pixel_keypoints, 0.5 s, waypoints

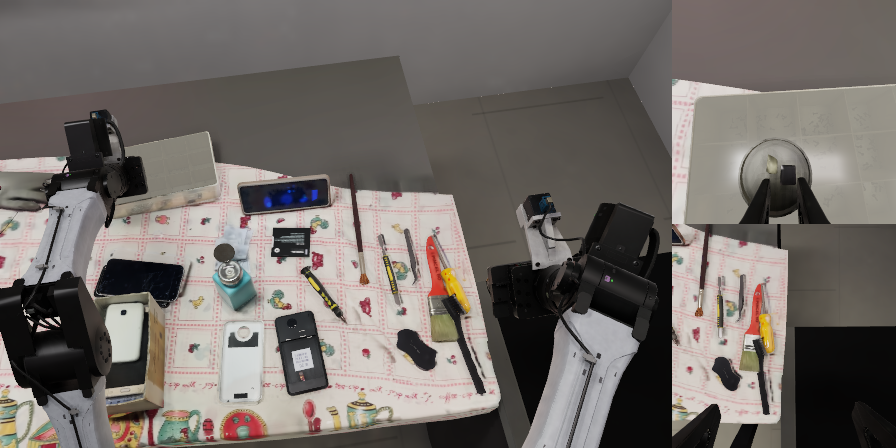R 261 77 792, -8 0 100, 99 -14 8, 94. L -386 -90 1054, -11 -17 98, 98 -16 9, 21. Camera 958, 0 -47 -88

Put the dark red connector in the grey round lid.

R729598500646592500728574500 L280442445308430451288434451
